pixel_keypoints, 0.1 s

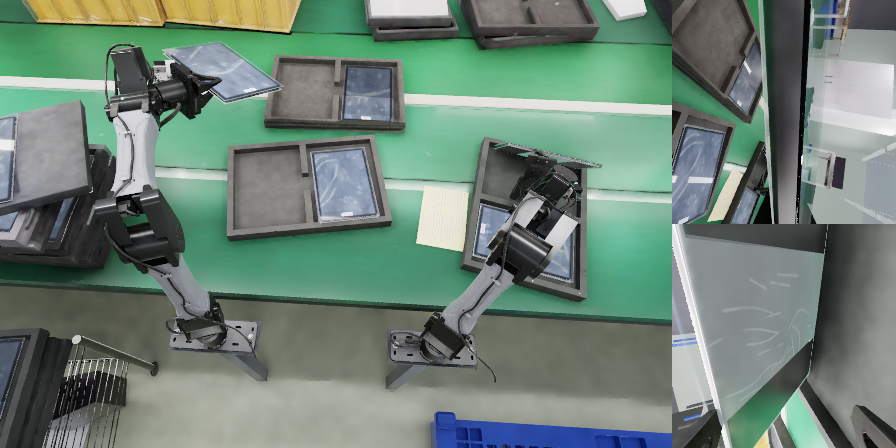R 524 -152 1062, 26 -62 74, -8 75 66, 88. L -271 -317 887, 66 -43 61, 21 -68 -70, 9. Camera 963, 1 -47 -88

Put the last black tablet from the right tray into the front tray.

R696455513698396519683439508 L332309500381285503381296496
